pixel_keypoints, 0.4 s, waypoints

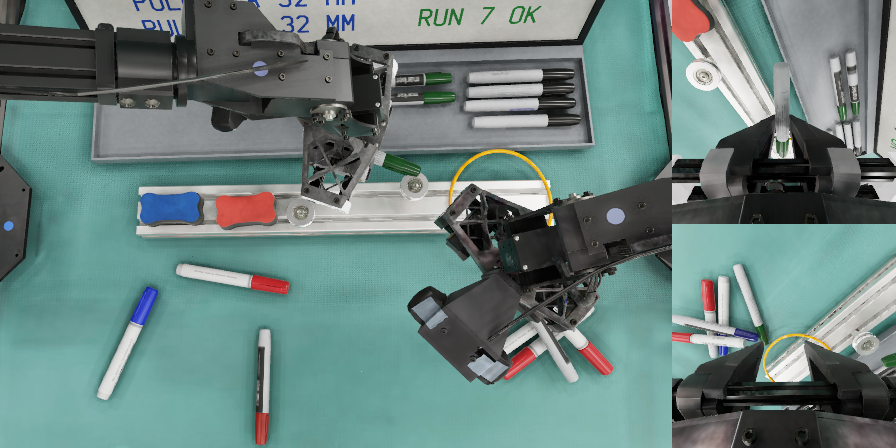R 160 43 581, -4 18 98, -73 -68 9, 45. L 24 -80 599, 14 10 99, 33 -94 5, 13. Camera 681, -1 -20 -98

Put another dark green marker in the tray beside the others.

R702569514687617510634554512 L549279545555316536553342538
